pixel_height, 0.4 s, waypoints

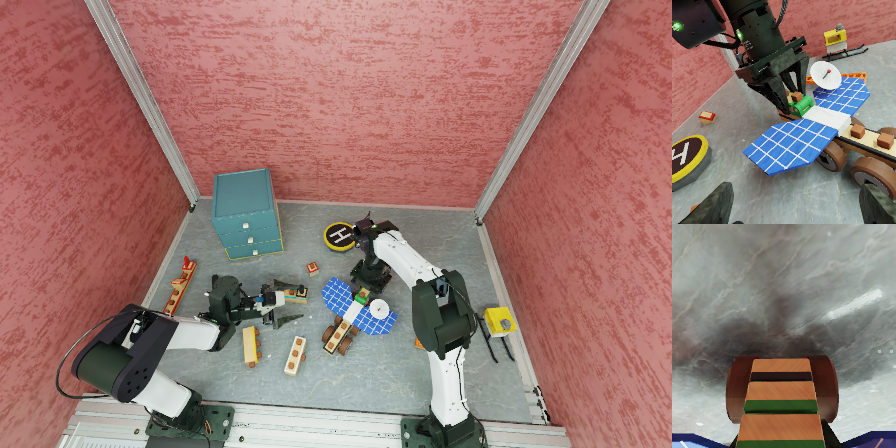R 93 818 409, -11 98 -15, 83 0 -56, 37. L -101 761 355, 97 14 22, 17 29 -94, 77. Camera 896, 1 77 64, 100 -1 0

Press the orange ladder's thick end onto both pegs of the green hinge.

R366291082500500500499 L297302135499500500501
